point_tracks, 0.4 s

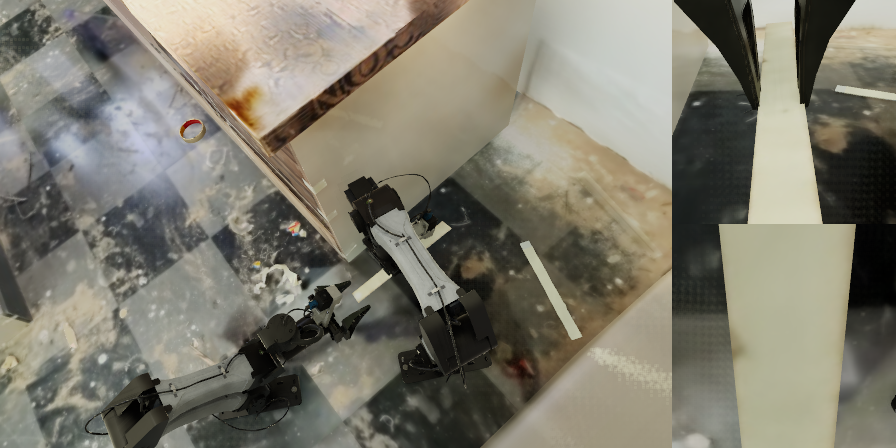R 125 88 988, 23 48 85, 57 64 -51, 25. L 43 157 986, 82 -52 23, 56 68 -47, 67. Camera 1107, -20 -43 -88
0: (386.9, 240.0, 0.886)
1: (387.8, 258.0, 0.999)
2: (401.0, 272.4, 0.976)
10: (309.2, 329.4, 0.958)
11: (368.1, 312.9, 0.965)
12: (344.4, 282.2, 1.006)

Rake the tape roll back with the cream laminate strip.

0: (384.6, 245.1, 0.876)
1: (387.7, 264.2, 0.986)
2: (393.6, 271.0, 0.976)
10: (309.2, 329.3, 0.958)
11: (368.1, 312.8, 0.966)
12: (344.5, 282.3, 1.006)
